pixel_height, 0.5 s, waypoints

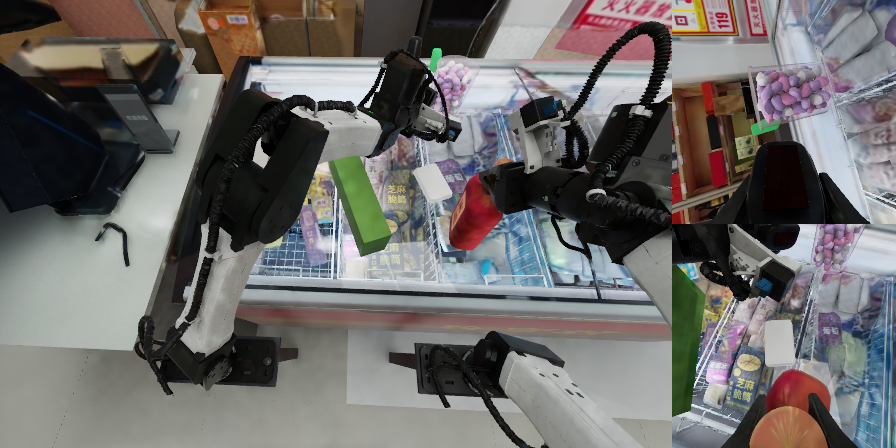R 262 381 270, -18 67 72, 97 -1 25, 31. L 188 430 507, 58 37 73, -24 93 -28, 44. Camera 545, -2 90 43, 100 2 0

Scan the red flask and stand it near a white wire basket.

R521128234524503498478 L423100115500500500476
